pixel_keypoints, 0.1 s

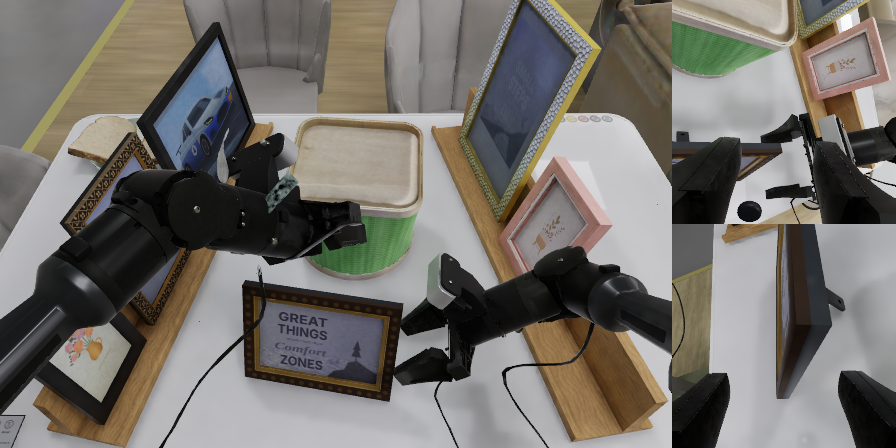R 96 164 666, -78 45 43, 18 -49 85, 70. L -4 17 559, 57 13 81, 82 -22 -54, 43. Camera 706, -1 -67 -75

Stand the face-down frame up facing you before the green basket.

R672652510590745508592669513 L422502500522513497473531502
